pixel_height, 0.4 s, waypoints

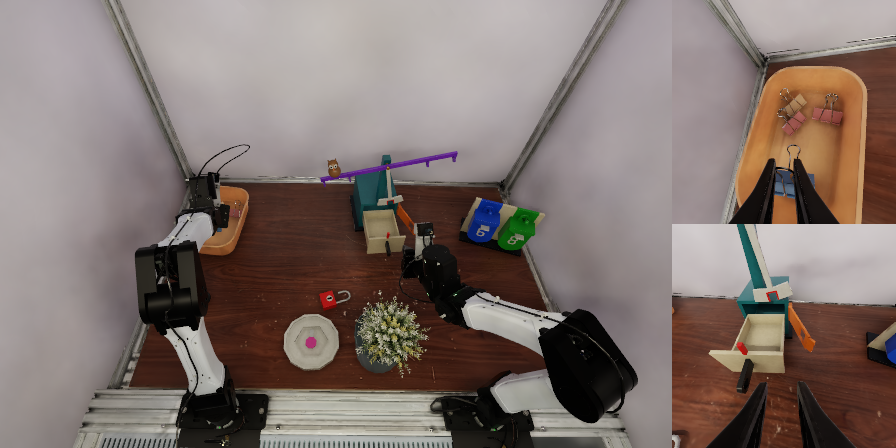R 219 761 518, -13 43 89, 99 2 13, 29. L -354 778 647, -30 70 65, 95 30 12, 18. Camera 894, 2 79 62, 100 -2 0

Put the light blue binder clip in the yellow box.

R412249133499500500501 L214223063500500500494
